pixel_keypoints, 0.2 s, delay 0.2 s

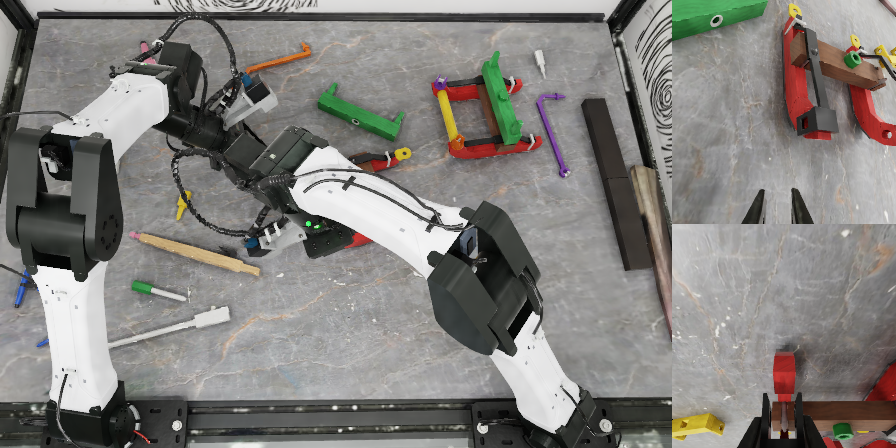R 0 13 823, 26 27 93, -31 -88 35, 23. L -113 -109 893, 79 31 53, 25 63 -74, 15. Camera 853, 2 -36 -93

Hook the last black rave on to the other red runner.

R474481503502532504494497502 L364357500433408502429393498
